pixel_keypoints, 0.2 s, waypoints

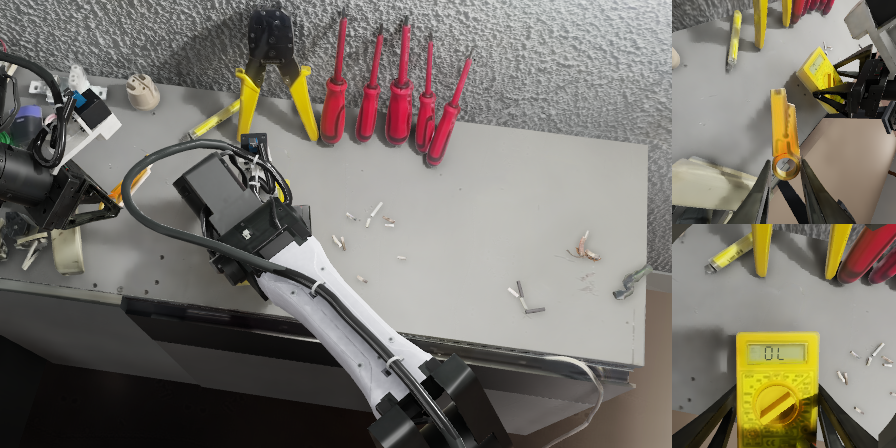R -90 6 1021, -3 -9 100, 100 -6 3, 73. L -269 -25 968, 60 23 77, 61 49 -62, 28. Camera 1023, 0 -33 -94

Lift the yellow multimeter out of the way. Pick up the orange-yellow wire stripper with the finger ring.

R415543538401528535441524533 L168452500274478500265475484
